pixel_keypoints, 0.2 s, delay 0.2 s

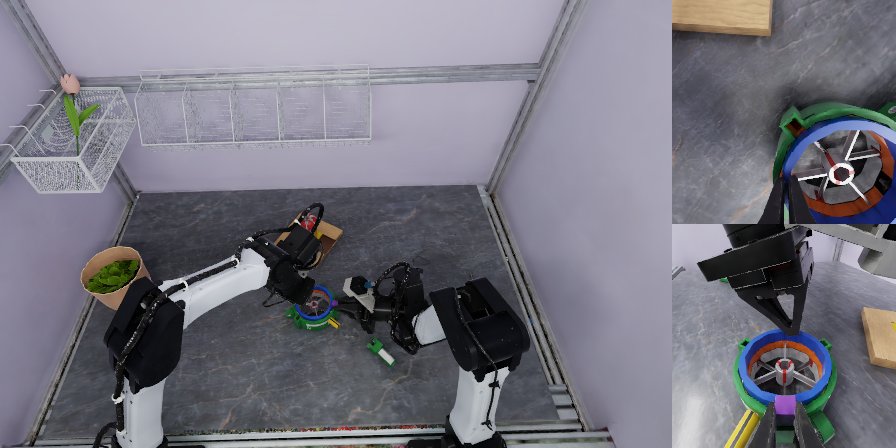R 6 194 909, -94 -1 35, 23 -76 61, 14. L -93 169 928, 11 41 91, 89 37 -27, 6. Camera 888, -1 -63 -78

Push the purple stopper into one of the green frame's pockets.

R551627500500633496505608504 L451583500466606501459601499
